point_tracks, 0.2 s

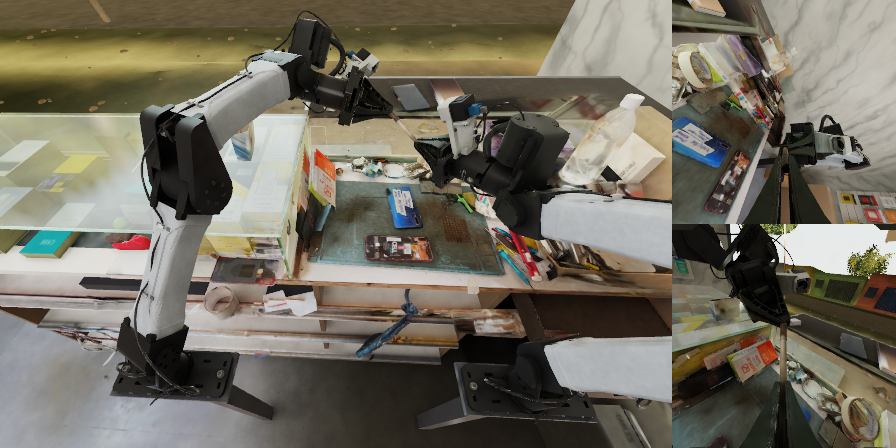R 167 -157 526, -62 -53 58, 76 -60 27, 7. L 102 -232 541, 96 26 6, 12 -22 -97, 9. Camera 549, -2 -64 -77
0: (477.4, 169.2, 0.457)
1: (416.3, 147.9, 0.522)
2: (425.5, 140.8, 0.530)
10: (329.1, 92.3, 0.534)
11: (388.5, 105.0, 0.527)
12: (384.2, 114.0, 0.554)

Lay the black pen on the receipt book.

0: (476.6, 172.5, 0.462)
1: (417.1, 151.4, 0.531)
2: (424.4, 146.0, 0.537)
10: (329.1, 92.3, 0.534)
11: (388.3, 105.3, 0.528)
12: (384.3, 113.7, 0.554)
